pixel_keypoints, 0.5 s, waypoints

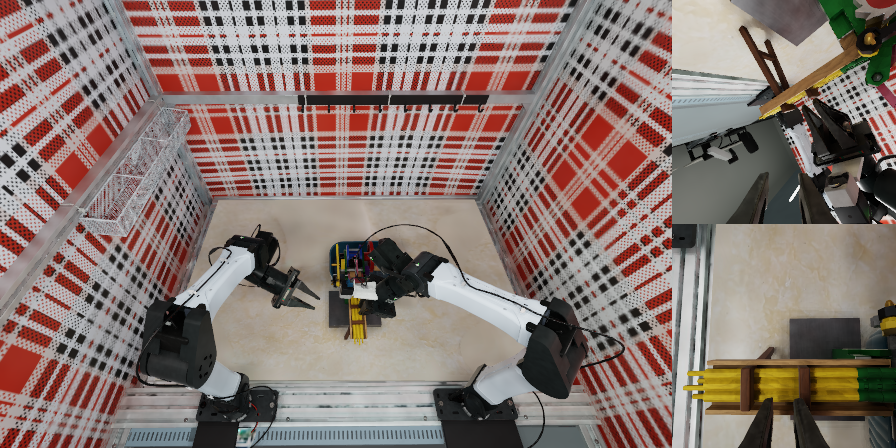R 71 225 779, -52 59 62, -4 -74 67, 14. L -60 197 745, 82 53 23, 50 -85 17, 22. Camera 895, 0 -64 -77

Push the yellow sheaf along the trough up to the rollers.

R554595513527633514526619508 L436581500480607499473624501
